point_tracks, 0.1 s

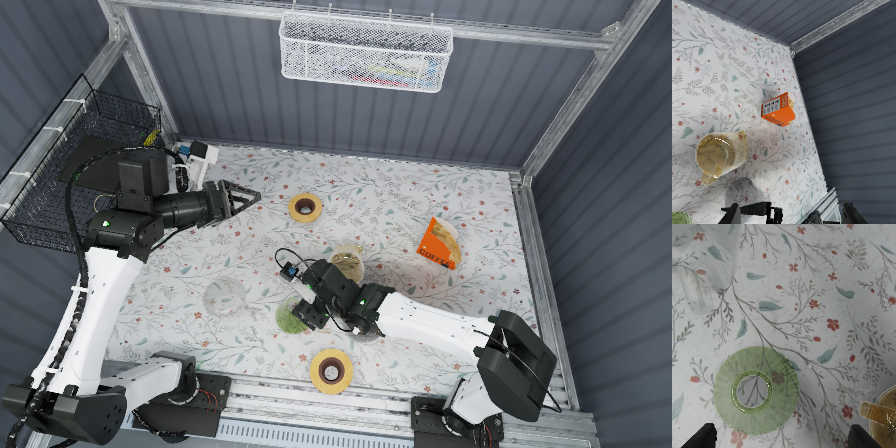R -70 166 878, -54 6 84, 54 -74 40, 69. L -166 -45 727, 79 -17 59, 57 -17 -80, 51. Camera 956, 3 -54 -84
0: (333.1, 302.6, 0.777)
1: (293.6, 313.3, 0.861)
2: (315.9, 281.1, 0.896)
10: (182.6, 209.5, 0.656)
11: (255.4, 195.8, 0.698)
12: (240.9, 204.2, 0.755)

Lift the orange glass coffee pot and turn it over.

0: (333.5, 276.4, 0.770)
1: (305.8, 295.5, 0.867)
2: (319.0, 257.9, 0.891)
10: (182.5, 209.4, 0.656)
11: (255.5, 195.7, 0.698)
12: (240.7, 204.2, 0.756)
